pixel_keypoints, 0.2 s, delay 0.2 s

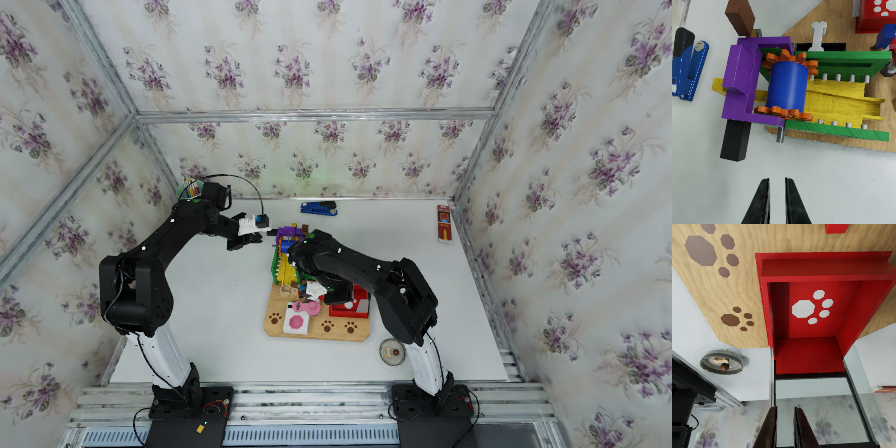R 39 204 820, 44 56 71, 6 -80 60, 10. L -241 48 899, 56 32 76, 11 89 -45, 11. Camera 887, 0 -64 -77

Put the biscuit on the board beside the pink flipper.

R498582487520616483520605478 L390505500423530500423516500
